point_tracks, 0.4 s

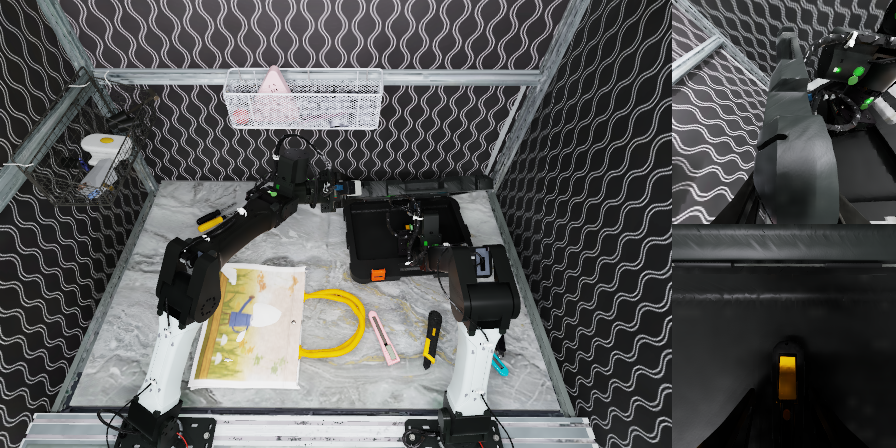R 216 36 1083, -6 -17 98, 100 -6 5, 45. L 52 -84 911, 91 -7 40, 6 100 3, 39. Camera 891, 0 -62 -78
0: (420.2, 245.5, 0.965)
1: (397.7, 236.9, 1.081)
2: (419.3, 235.5, 1.085)
10: (311.8, 191.9, 0.863)
11: (357.6, 202.0, 0.912)
12: (356.2, 178.6, 0.910)

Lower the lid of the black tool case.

0: (421.4, 244.0, 0.956)
1: (398.4, 234.1, 1.072)
2: (420.4, 232.7, 1.075)
10: (311.8, 192.0, 0.863)
11: (357.1, 194.3, 0.911)
12: (356.6, 186.3, 0.911)
